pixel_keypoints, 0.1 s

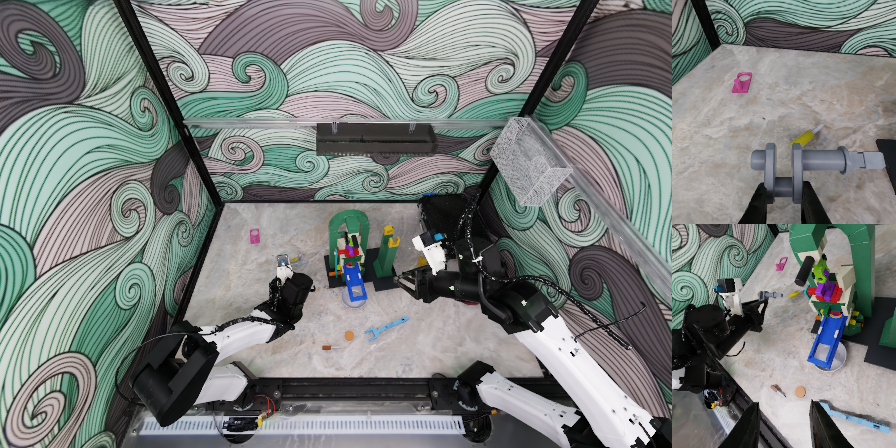R 159 129 659, -72 2 70, 69 -9 72, 35. L -160 157 877, -24 -41 88, 97 -16 19, 23. Camera 887, 0 -64 -76

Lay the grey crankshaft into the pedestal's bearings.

R608588511552581499565572509 L459616468462570462455572470
